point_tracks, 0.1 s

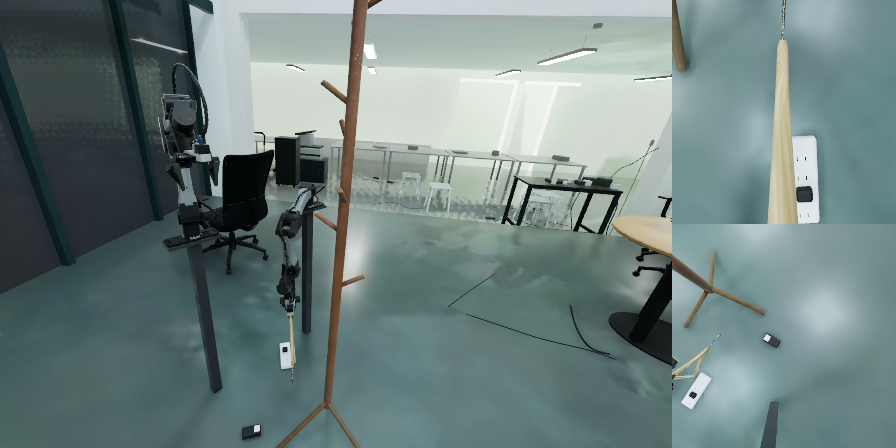R -407 -119 857, 28 96 4, -70 23 -68, 93. L -229 462 1446, 2 100 9, -99 3 -16, 12. Camera 1417, 5 -92 -38
0: (187.6, 145.3, 0.851)
1: (218.2, 181.8, 0.895)
2: (179.5, 187.1, 0.818)
10: (289.7, 292.4, 1.435)
11: (287.3, 315.9, 1.443)
12: (293.8, 315.3, 1.448)

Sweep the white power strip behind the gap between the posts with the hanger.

0: (187.6, 145.3, 0.851)
1: (218.2, 181.7, 0.895)
2: (179.5, 187.1, 0.819)
10: (286.8, 291.6, 1.444)
11: (284.7, 314.7, 1.454)
12: (288.7, 314.5, 1.457)
